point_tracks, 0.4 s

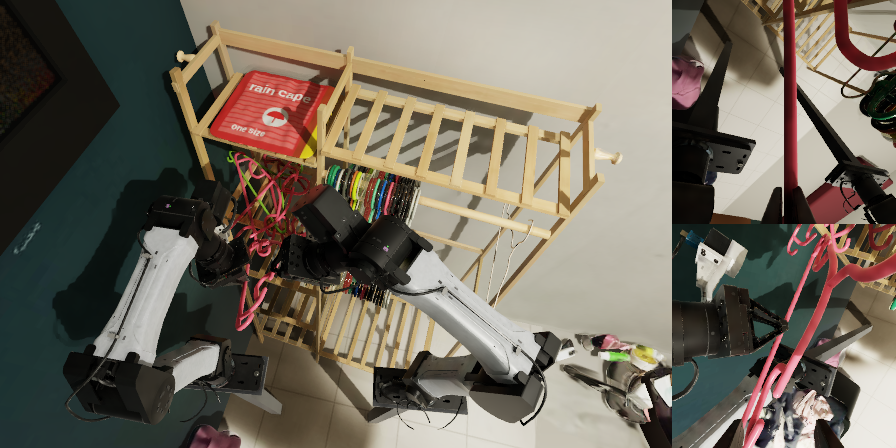R -87 79 645, -64 25 73, 77 27 58, 44. L -194 113 763, 25 52 82, 89 -45 1, 8. Camera 921, 1 -51 -86
0: (329.4, 256.0, 0.558)
1: (271.0, 265.0, 0.626)
2: (301.6, 272.2, 0.663)
10: (212.9, 252.0, 0.665)
11: (249.1, 275.3, 0.763)
12: (237.0, 281.4, 0.763)

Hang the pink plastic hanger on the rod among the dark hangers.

0: (322.6, 257.4, 0.571)
1: (266.0, 262.5, 0.641)
2: (295.2, 274.8, 0.675)
10: (212.9, 252.1, 0.665)
11: (247.4, 276.2, 0.763)
12: (238.8, 280.5, 0.763)
